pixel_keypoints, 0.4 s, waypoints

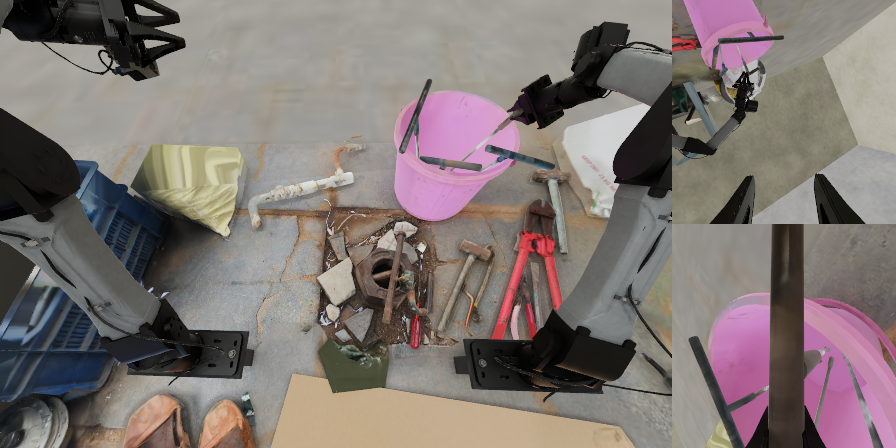R 457 -285 687, -16 -11 98, 52 83 18, 18. L -264 -318 436, 87 -22 44, -27 -96 6, 44. Camera 863, -4 -47 -88

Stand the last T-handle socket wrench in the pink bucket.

R719315515671335515674345510 L247202514336192516344240517
